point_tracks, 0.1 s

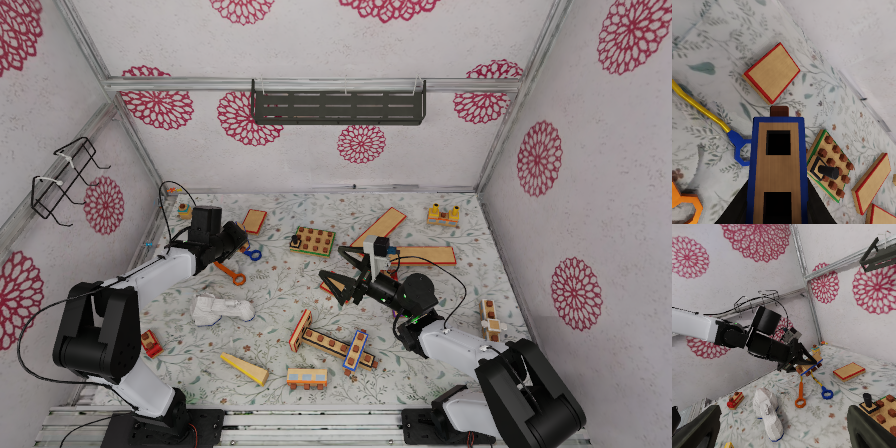R -2 83 739, -87 -47 17, 41 -48 78, 92. L -273 39 961, 17 -11 98, 72 -67 -20, 31. Camera 890, -1 -63 -77
0: (384.2, 289.5, 0.718)
1: (323.9, 277.4, 0.695)
2: (345.1, 248.3, 0.782)
10: (218.1, 244.9, 0.843)
11: (245.9, 231.6, 0.956)
12: (234.0, 243.5, 0.966)

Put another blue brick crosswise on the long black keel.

0: (382.4, 287.9, 0.716)
1: (322.0, 275.3, 0.693)
2: (343.3, 246.9, 0.781)
10: (224.7, 239.8, 0.812)
11: (255.2, 228.2, 0.919)
12: (251.1, 233.1, 0.927)
